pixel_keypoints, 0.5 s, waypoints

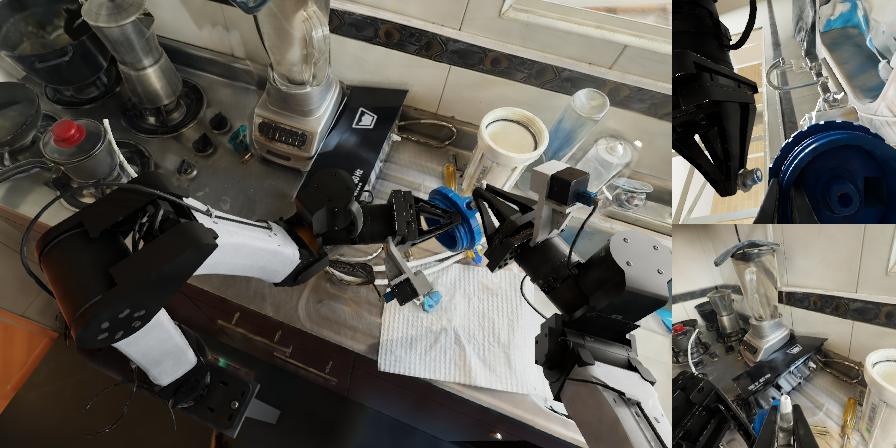R 197 -39 531, -49 -73 48, 87 -36 33, 12. L 164 -5 572, 100 -5 3, -2 28 96, 10. Camera 706, 0 -48 -88

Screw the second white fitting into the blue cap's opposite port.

R713563505640462509652455502 L531502501612498493615492510
